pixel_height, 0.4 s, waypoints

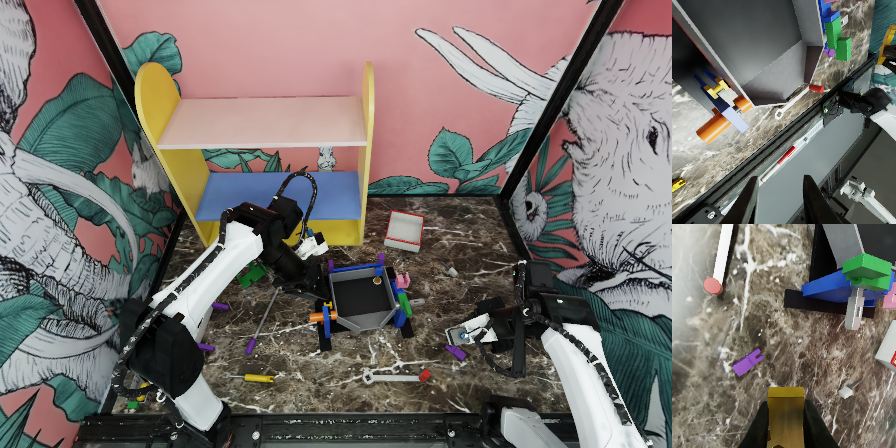R 293 721 298, -36 89 28, -23 -37 90, 22. L -40 659 347, 57 79 -22, 75 -62 -25, 30. Camera 878, 0 77 64, 100 0 0

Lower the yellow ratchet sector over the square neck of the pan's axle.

R435331178531451509478 L363330192460515508501
